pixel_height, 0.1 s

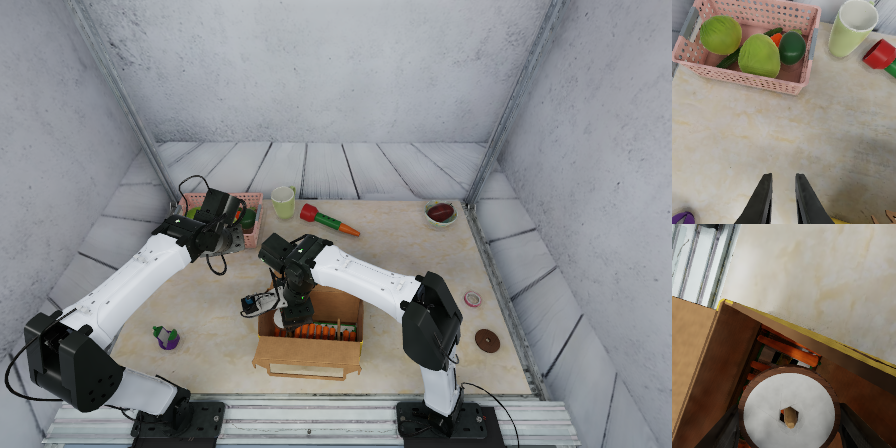R -114 715 338, -30 95 -9, -33 -2 94, 66. L -276 638 506, -14 78 61, 97 0 23, 18. Camera 875, 0 75 66, 100 -1 0

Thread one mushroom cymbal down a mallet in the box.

R287315163500500501498 L228241238500500500499
